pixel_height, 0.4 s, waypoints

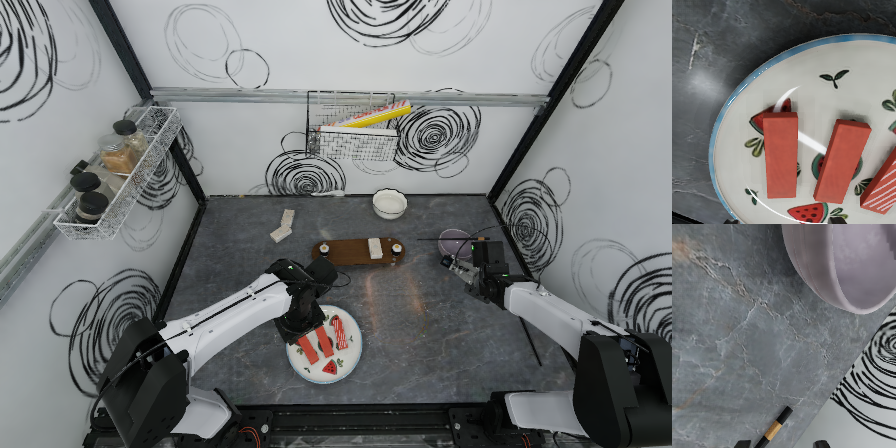R 424 711 400, 40 75 53, 42 -66 62, 30. L -73 701 244, -1 100 0, 84 1 54, 40. Camera 800, 1 77 64, 100 -1 0

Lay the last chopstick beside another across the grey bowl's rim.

R507290087496542542501 L302331099500500500499
